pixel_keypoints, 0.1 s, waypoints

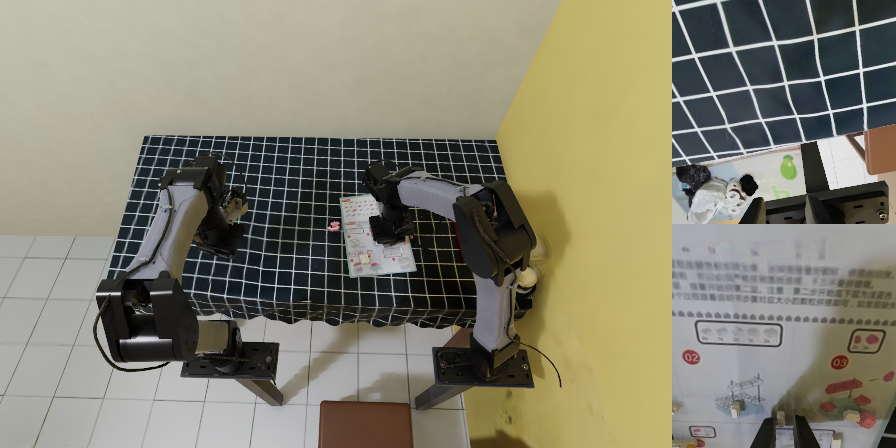R 137 48 979, 1 52 85, 99 -14 7, 12. L -244 64 834, 1 53 85, 96 24 -16, 25. Camera 879, -1 -52 -85

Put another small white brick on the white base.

R556492502544531500559527501 L376500500403548500382539500
